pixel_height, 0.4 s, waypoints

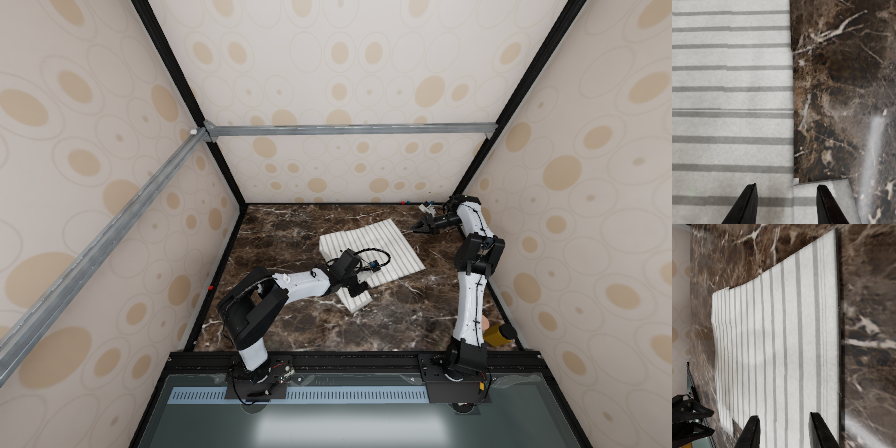R 357 710 561, -79 60 11, 61 77 20, 31. L 114 738 322, 65 73 21, 32 -2 -95, 37. Camera 797, 0 77 64, 100 0 0

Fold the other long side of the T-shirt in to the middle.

R415229087500500500501 L367281063502499498501
